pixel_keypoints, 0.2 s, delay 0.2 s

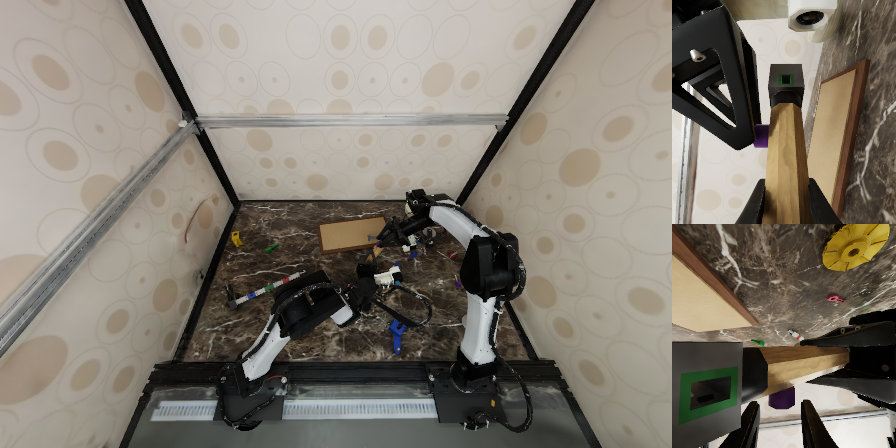R 163 62 788, -77 47 43, 5 72 -70, 28. L 128 117 794, 26 -73 63, 20 68 71, 28. Camera 799, 0 -63 -77

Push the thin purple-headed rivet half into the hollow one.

R582498482549513488552532477 L529593500536550488534545513
